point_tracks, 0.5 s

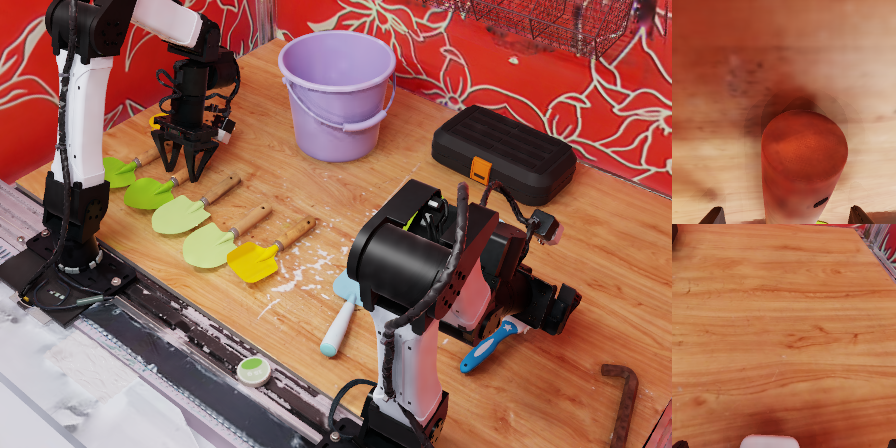R 300 89 1100, 70 -4 72, 67 39 -63, 92. L -276 -98 1379, -16 92 37, 80 34 -50, 60. Camera 856, 1 -75 -66
0: (500.4, 294.7, 1.013)
1: (513.9, 269.4, 1.135)
2: (580.0, 303.7, 1.064)
10: (188.4, 104.4, 1.335)
11: (197.9, 176.5, 1.359)
12: (166.9, 162.8, 1.399)

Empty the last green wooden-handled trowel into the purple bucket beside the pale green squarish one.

0: (500.4, 294.7, 1.014)
1: (514.0, 269.3, 1.135)
2: (580.0, 303.7, 1.064)
10: (173.5, 59.8, 1.255)
11: (193.7, 133.4, 1.303)
12: (161.8, 118.2, 1.342)
